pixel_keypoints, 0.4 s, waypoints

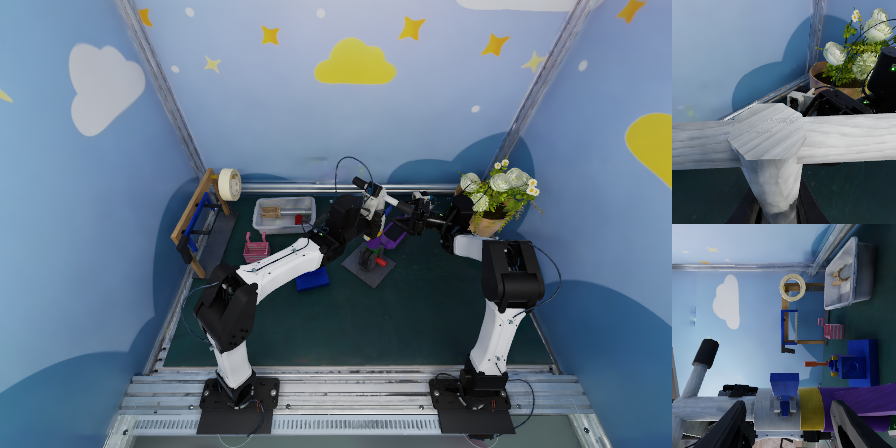R 194 -34 883, -96 -20 17, -1 66 75, 58. L 123 -40 805, 64 -38 67, 75 50 -43, 24. Camera 870, 0 -65 -76

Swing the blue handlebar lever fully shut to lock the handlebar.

R592492505555468509552490502 L518503502545483509539478497
